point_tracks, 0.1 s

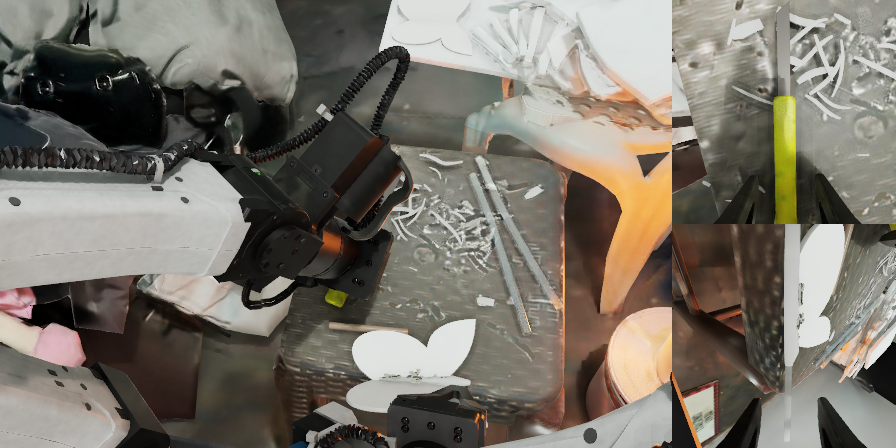R 101 165 526, 38 -20 90, -1 -98 -21, 40. L 19 33 644, 29 13 95, 89 33 -32, 40. Camera 582, -10 -53 -84
0: (418.7, 504.1, 0.417)
1: (454.0, 450.5, 0.532)
2: (456.0, 385.7, 0.520)
10: (317.2, 244.4, 0.530)
11: (380.1, 265.5, 0.634)
12: (328.3, 245.6, 0.653)

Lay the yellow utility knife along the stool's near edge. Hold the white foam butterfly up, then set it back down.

0: (415.4, 489.3, 0.434)
1: (461.8, 444.1, 0.545)
2: (463.6, 380.9, 0.533)
10: (323.5, 233.7, 0.533)
11: (384.6, 257.1, 0.638)
12: (333.0, 237.6, 0.657)
